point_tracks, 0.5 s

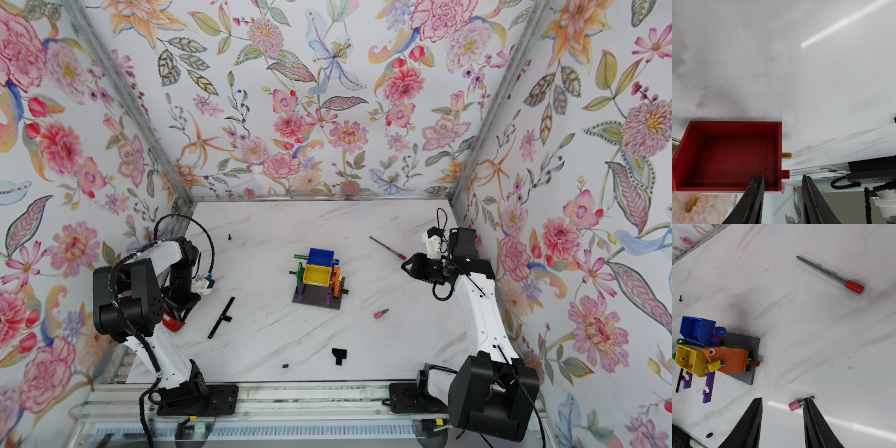R 213 126 819, -44 9 89, 86 31 39, 31. L -478 280 862, -26 89 39, 86 39 -33, 29. Camera 901, 0 -64 -77
0: (442.0, 270.1, 0.711)
1: (403.1, 265.5, 0.809)
2: (416.6, 270.0, 0.829)
10: (180.7, 284.3, 0.816)
11: (184.4, 320.1, 0.854)
12: (173.6, 312.1, 0.870)

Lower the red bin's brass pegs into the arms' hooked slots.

0: (441.9, 270.2, 0.711)
1: (403.0, 265.5, 0.809)
2: (416.5, 270.0, 0.829)
10: (181.6, 288.6, 0.830)
11: (185.1, 323.4, 0.869)
12: (174.8, 315.2, 0.886)
